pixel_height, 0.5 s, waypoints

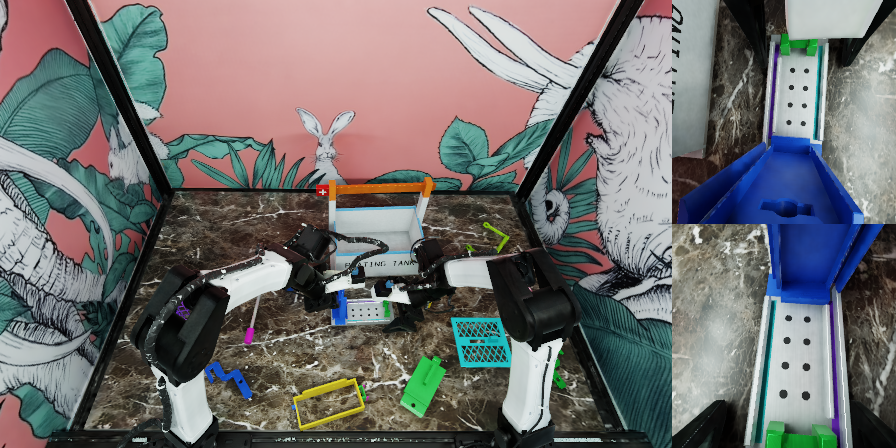R 134 874 445, -70 71 -8, -12 0 99, 88. L 5 811 447, 46 88 12, 13 7 -99, 28. Camera 887, 1 76 64, 100 -1 0

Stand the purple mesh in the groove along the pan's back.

R385312015501501501501 L333301076497500500501
